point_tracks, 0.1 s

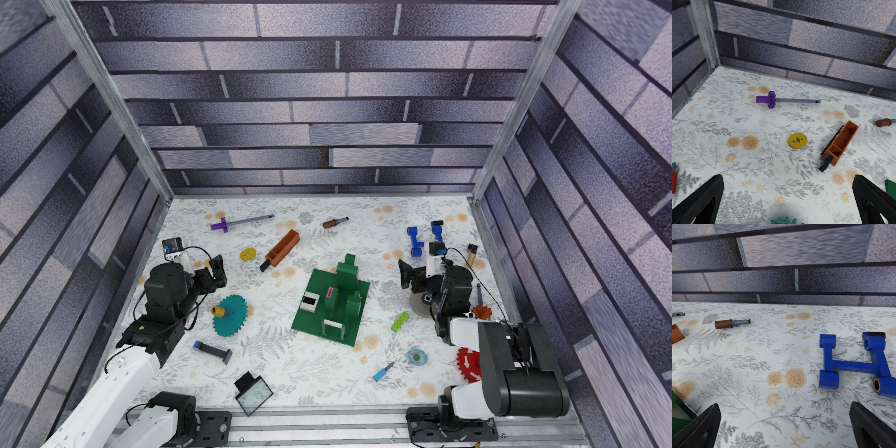R 227 104 912, -27 -53 81, 96 -13 24, 95. L -334 98 802, -7 -46 89, 98 -20 -3, 95. Camera 903, 0 -63 -78
0: (439.7, 290.7, 0.815)
1: (398.3, 264.4, 0.898)
2: (435.2, 258.0, 0.925)
10: (183.7, 295.5, 0.696)
11: (223.1, 259.2, 0.801)
12: (178.1, 268.2, 0.804)

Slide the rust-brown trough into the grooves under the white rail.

10: (186.1, 294.0, 0.704)
11: (219.8, 260.7, 0.808)
12: (190.6, 264.4, 0.812)
